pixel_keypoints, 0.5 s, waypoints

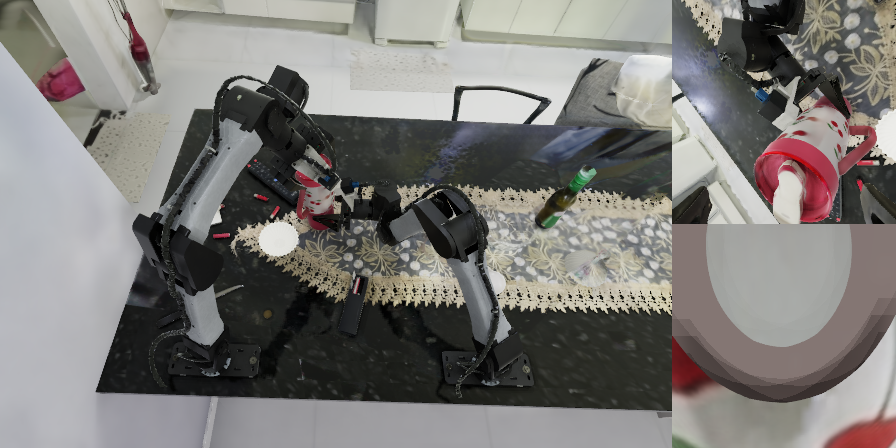R -46 -48 993, -100 -8 4, 9 -84 54, 77. L -42 -119 785, 43 26 86, -64 76 9, 93. Camera 892, 2 -53 -85

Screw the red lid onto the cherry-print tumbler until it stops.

R525478511480484520483458496
